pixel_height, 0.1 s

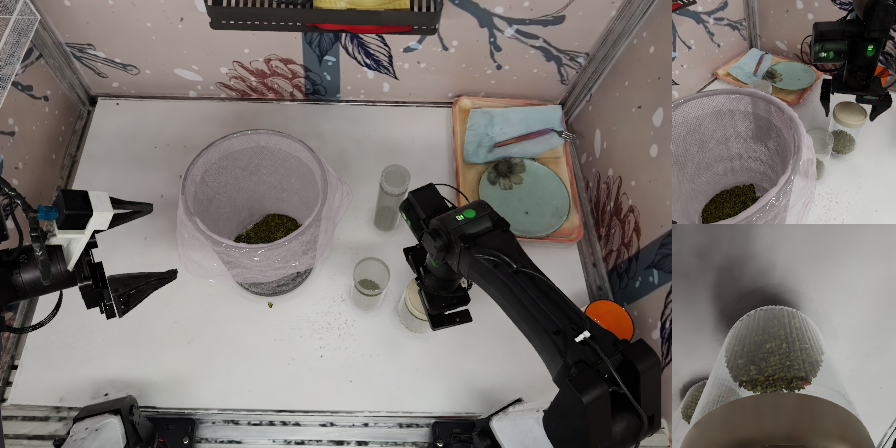R 173 778 247, 1 100 -4, 25 -4 -97, 95. L -214 532 236, 87 29 40, 42 -1 -91, 96. Camera 915, 2 90 44, 100 -2 0

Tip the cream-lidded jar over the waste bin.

R429294141504500502500
